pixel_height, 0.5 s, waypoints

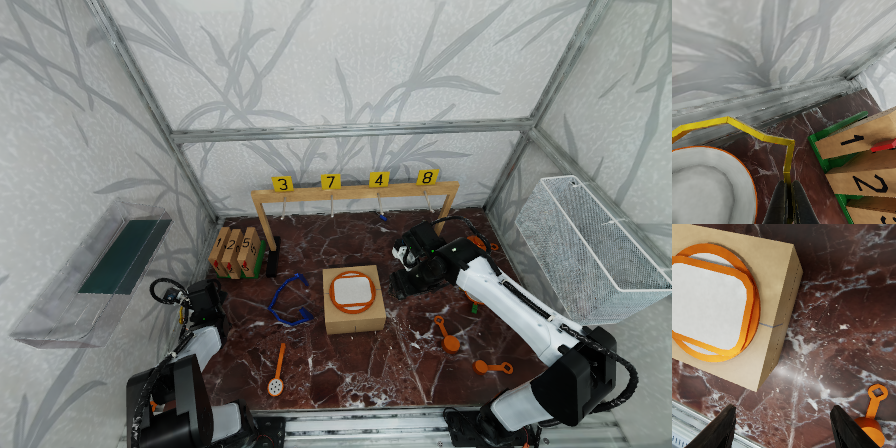R 159 691 354, -29 94 17, 92 22 32, 63. L -429 777 385, -55 55 63, 42 -48 77, 5. Camera 869, -2 76 65, 100 3 0

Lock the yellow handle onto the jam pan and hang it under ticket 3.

R403289178500500500501 L202296120540503507495
